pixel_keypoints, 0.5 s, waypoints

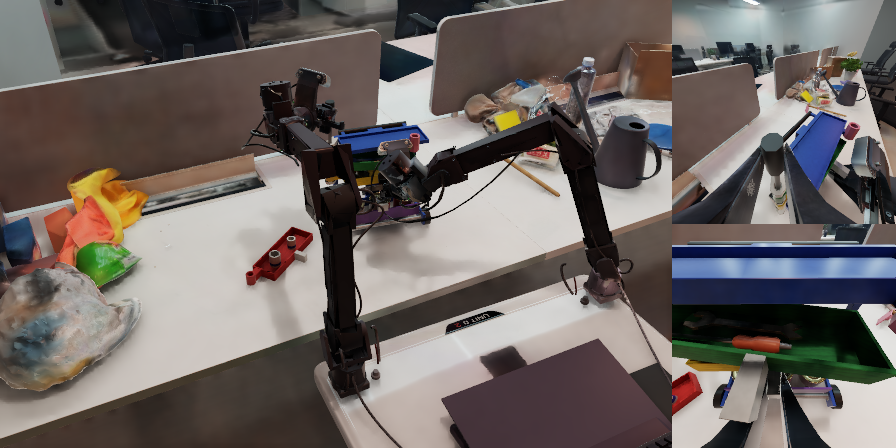R 121 -99 1432, -26 -15 95, 96 -16 24, 12. L -14 -254 1353, 56 -34 76, 82 34 -46, 20. Camera 930, 0 -80 -60

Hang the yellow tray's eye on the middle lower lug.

R570444498546437500555435498 L462348501498334504489331499
